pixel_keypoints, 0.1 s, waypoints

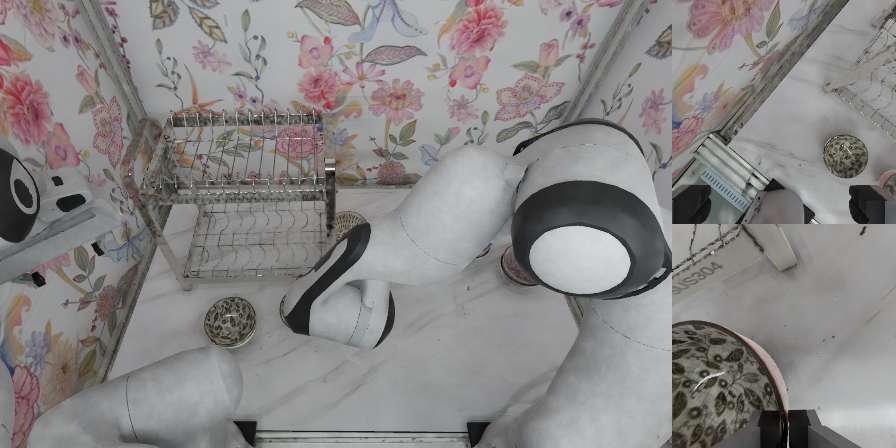R -18 205 866, -33 54 77, 91 39 12, 5. L -415 61 591, 0 64 77, 77 -49 41, 78. Camera 880, 0 -64 -77

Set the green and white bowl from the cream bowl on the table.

R506606510484633511491638510 L186483501267534500201584501
